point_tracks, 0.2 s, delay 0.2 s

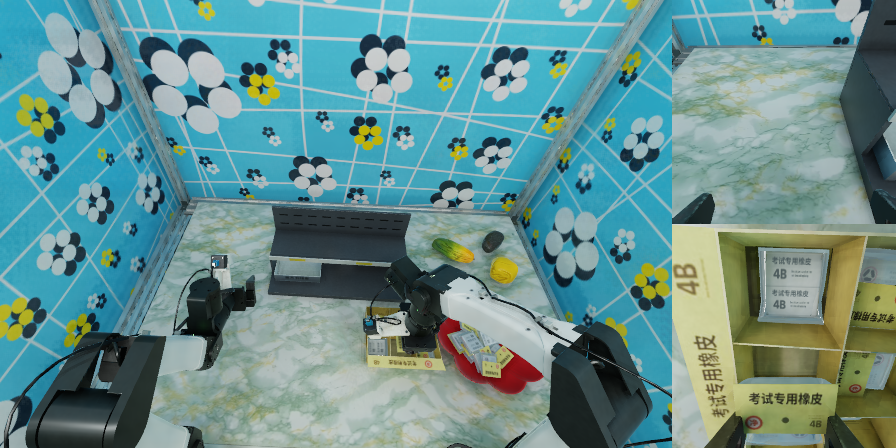R 170 271 740, -3 66 75, 1 -75 66, 45. L -265 142 825, 0 -41 91, 100 2 1, 93. Camera 797, 3 -67 -74
0: (421.2, 317.5, 0.651)
1: (411.1, 354.7, 0.719)
2: (407.2, 326.9, 0.762)
10: (217.9, 309.2, 0.716)
11: (255.4, 279.3, 0.826)
12: (211.7, 278.6, 0.825)

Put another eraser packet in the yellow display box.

0: (421.3, 317.0, 0.648)
1: (410.2, 353.4, 0.718)
2: (406.6, 327.0, 0.759)
10: (218.0, 309.1, 0.716)
11: (255.5, 279.2, 0.826)
12: (211.8, 278.5, 0.825)
